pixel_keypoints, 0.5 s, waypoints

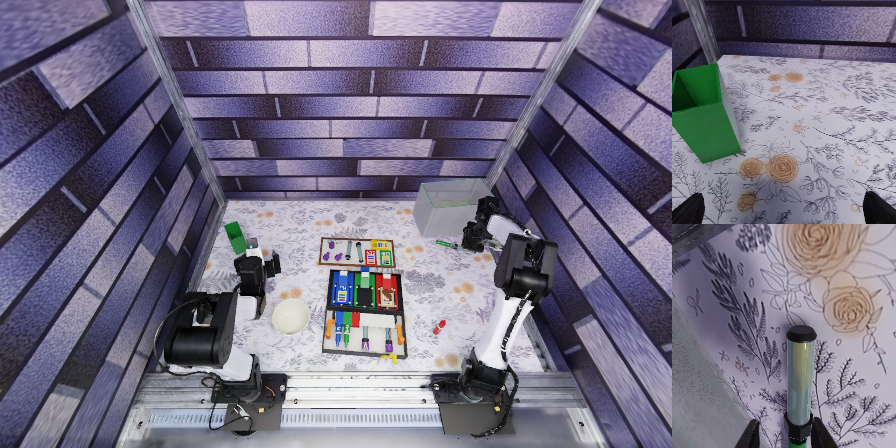R 497 74 1033, 9 35 93, -31 90 -31, 30. L -264 107 937, -18 -49 86, 98 -10 14, 94. Camera 886, 0 -65 -76

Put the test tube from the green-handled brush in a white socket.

R638520526628528521626542524 L421580500
